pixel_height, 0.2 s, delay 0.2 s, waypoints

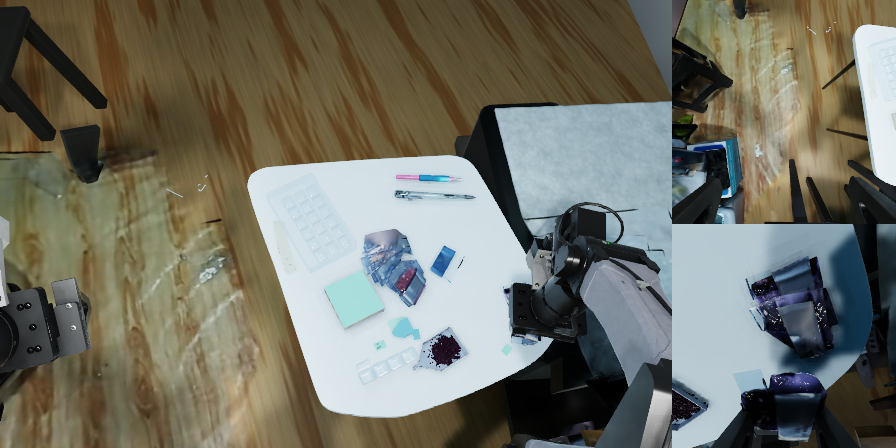R 302 765 205, 0 100 -1, 99 0 -15, 43. L -308 492 142, -12 88 47, 97 0 23, 92. Camera 816, 0 89 45, 100 0 0

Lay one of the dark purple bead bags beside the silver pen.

R472259060501511499497 L035317324
